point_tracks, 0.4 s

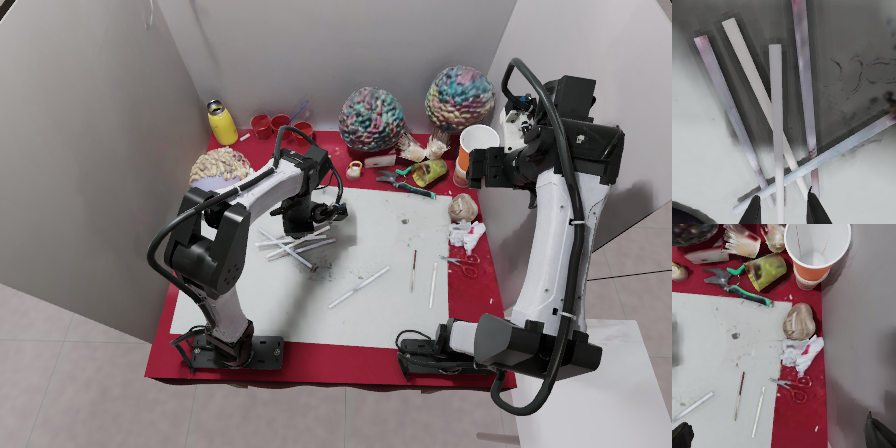R 290 -89 673, 2 -2 100, 100 1 -2, 92. L -96 18 906, -10 49 87, 17 87 -47, 24. Camera 877, -1 -47 -89
0: (529.8, 165.1, 0.553)
1: (465.4, 174.3, 0.674)
2: (527.8, 174.7, 0.672)
10: (297.0, 204.9, 0.802)
11: (297.6, 239.2, 0.895)
12: (295.4, 223.4, 0.916)

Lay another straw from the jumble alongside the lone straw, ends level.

0: (529.8, 165.0, 0.553)
1: (465.4, 174.2, 0.674)
2: (527.9, 174.7, 0.672)
10: (294.3, 209.6, 0.822)
11: (295.3, 242.6, 0.916)
12: (293.0, 226.9, 0.936)
